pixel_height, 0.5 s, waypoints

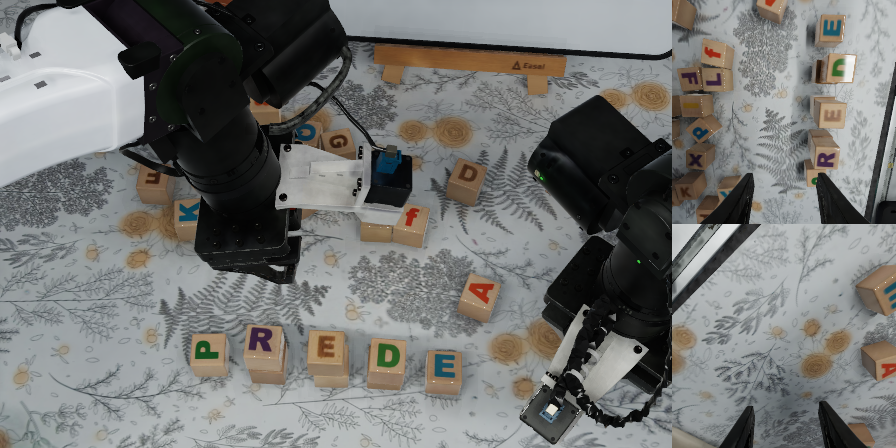R 197 638 246, 1 100 0, -76 0 65, 48. L -51 590 315, 23 97 -1, -4 0 -100, 47. Camera 724, -1 87 49, 100 2 0

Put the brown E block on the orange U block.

R600350086500500500501 L282251130499501500501
